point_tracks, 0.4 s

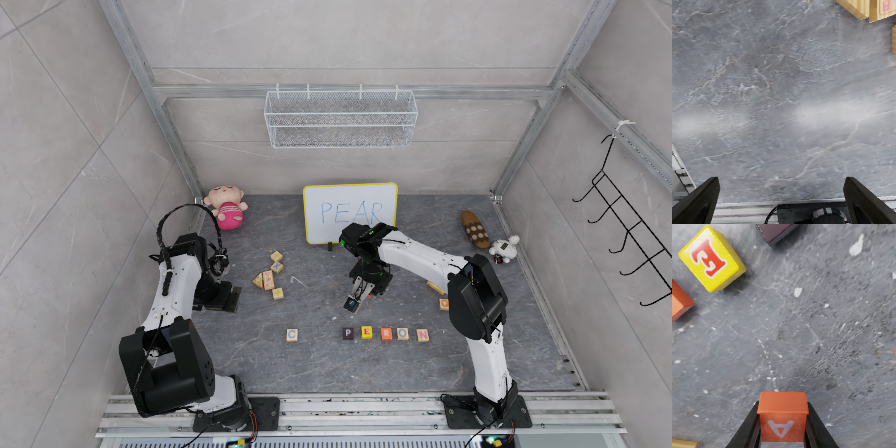R 94 192 902, 0 64 77, -83 -42 35, 28. L -312 220 821, -1 64 77, 100 6 -4, 93. Camera 884, 1 -63 -77
0: (372.2, 268.4, 0.810)
1: (375.9, 294.6, 0.894)
2: (361.4, 286.3, 0.911)
10: (202.7, 285.6, 0.729)
11: (238.5, 309.4, 0.819)
12: (196.4, 306.2, 0.823)

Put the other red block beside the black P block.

0: (354.9, 286.0, 0.779)
1: (356.6, 308.0, 0.869)
2: (349.7, 306.0, 0.873)
10: (202.7, 285.7, 0.728)
11: (238.7, 309.5, 0.818)
12: (196.4, 306.2, 0.823)
